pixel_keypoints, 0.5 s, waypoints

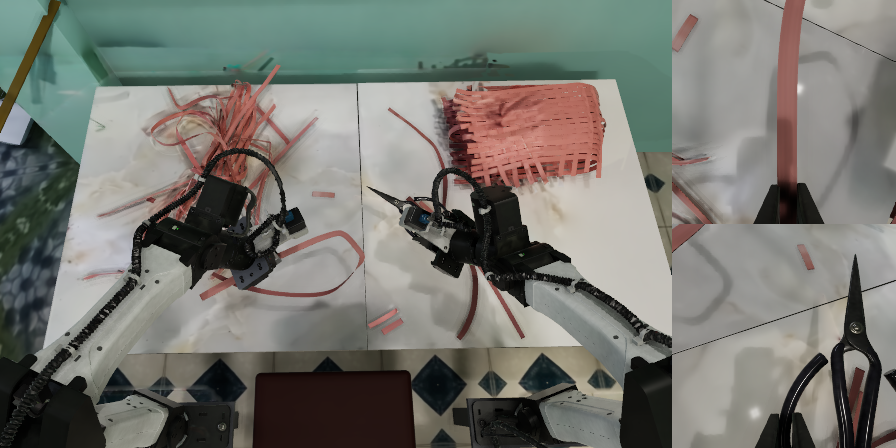R 153 25 848, -58 -11 81, 40 -90 17, 8. L -109 59 814, 44 16 88, 44 82 -37, 11. Camera 888, 0 -36 -93

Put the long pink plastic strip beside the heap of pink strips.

R595490522544482520550468518 L398564578441580570436562566
